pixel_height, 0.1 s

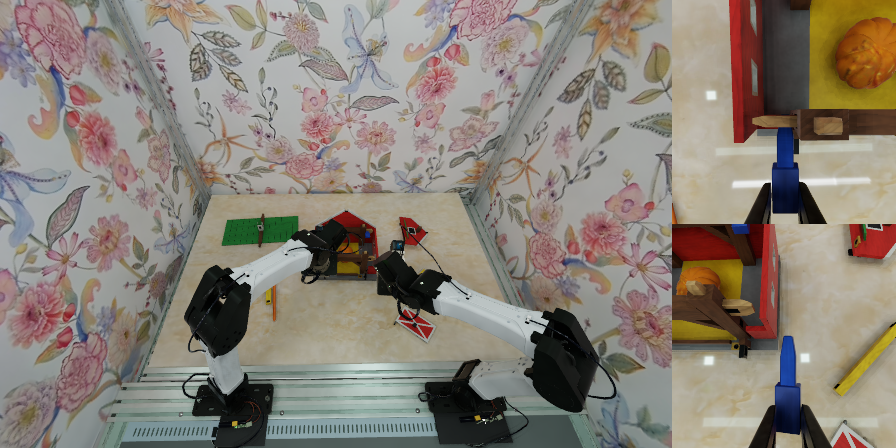R 166 742 422, -4 77 64, 100 6 -1, 16. L -40 763 466, 1 93 36, 100 0 -2, 15. Camera 872, 1 76 65, 100 -1 0

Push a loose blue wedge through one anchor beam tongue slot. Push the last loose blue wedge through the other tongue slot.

R389278130500500500484 L320267109492500501485
